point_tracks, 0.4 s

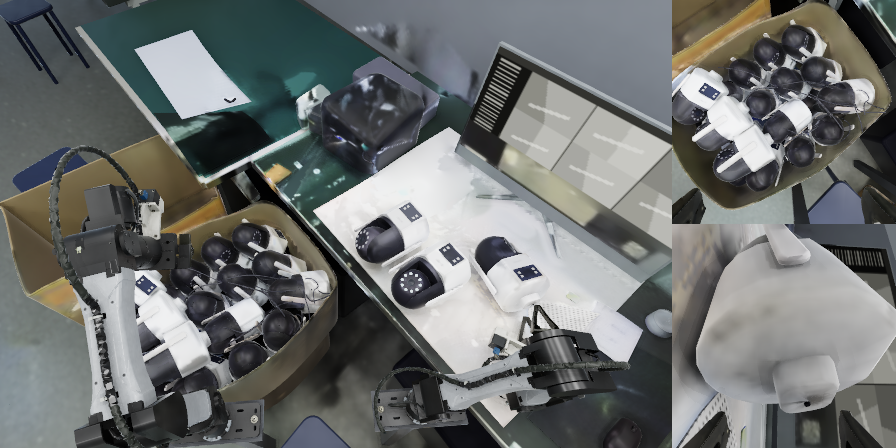R 478 223 940, 8 -81 58, 0 -58 -81, 67. L -339 57 769, -4 8 100, 100 -5 4, 93. Camera 981, -1 -55 -83
0: (543.9, 366.3, 0.871)
1: (525.4, 322.4, 0.975)
2: (540.1, 308.6, 0.905)
10: (137.3, 252.0, 0.650)
11: (194.7, 251.2, 0.772)
12: (137.0, 254.4, 0.767)

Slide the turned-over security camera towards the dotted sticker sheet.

0: (568.7, 365.9, 0.832)
1: (546.4, 321.3, 0.939)
2: (562.8, 305.7, 0.869)
10: (137.3, 252.0, 0.650)
11: (194.7, 251.2, 0.771)
12: (137.0, 254.4, 0.767)
